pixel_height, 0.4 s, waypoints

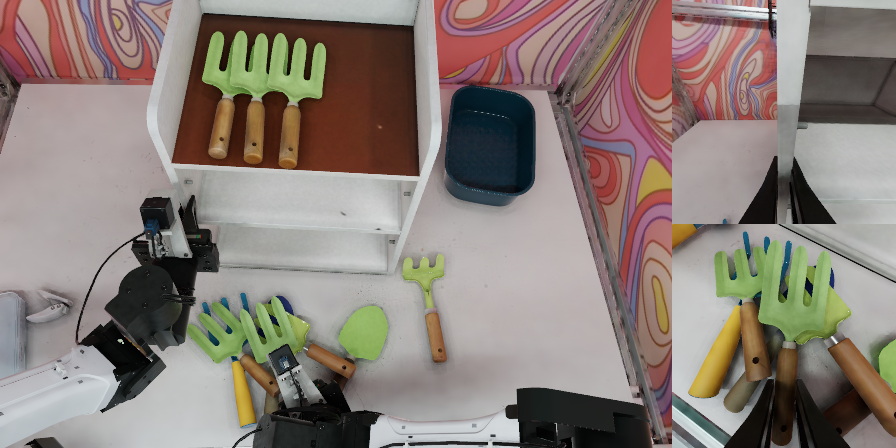R -23 840 143, -32 78 53, 85 0 52, 22. L -177 658 364, 3 5 100, 100 0 -3, 12. Camera 867, 4 89 46, 100 -5 0

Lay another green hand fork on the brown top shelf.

R302392074498500496496 L187205209500500500496
